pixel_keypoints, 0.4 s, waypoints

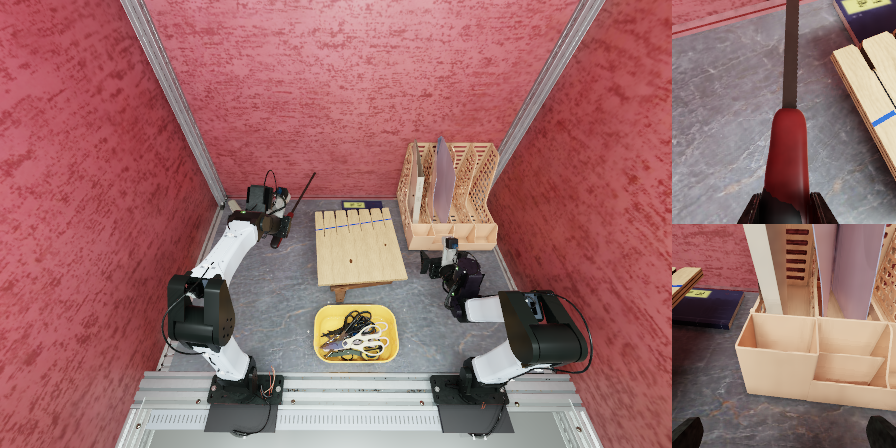R 339 95 922, -11 -56 82, 99 -10 6, 92. L -172 3 898, 20 3 98, 95 23 -20, 29. Camera 885, 0 -63 -77

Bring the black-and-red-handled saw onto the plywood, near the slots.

R615580500 L491508459499511471493510462
